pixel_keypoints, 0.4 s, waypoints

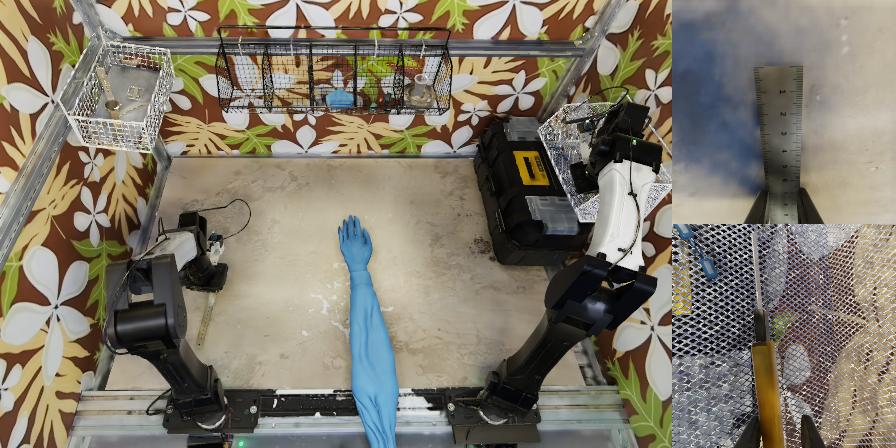R 577 -93 852, 48 12 87, 86 -24 -45, 23. L -318 166 995, -1 54 84, 99 9 -4, 18. Camera 943, 1 -54 -84

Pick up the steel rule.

R767414475746435482772426478 L363562484382596484371594484
